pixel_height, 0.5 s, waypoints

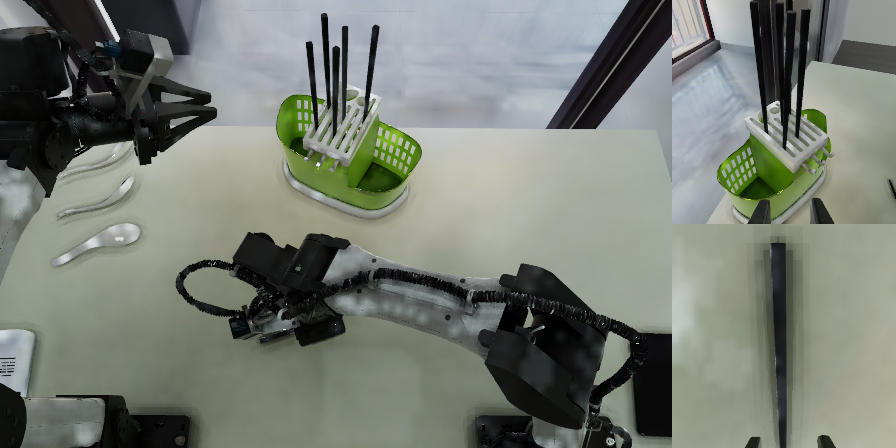R -31 778 197, -5 100 7, -31 -8 95, 28. L -157 520 389, 90 26 36, 37 0 -93, 20. Camera 840, 1 91 41, 100 -1 0

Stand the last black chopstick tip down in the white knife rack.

R313322011494500488501 L205106316499500500501
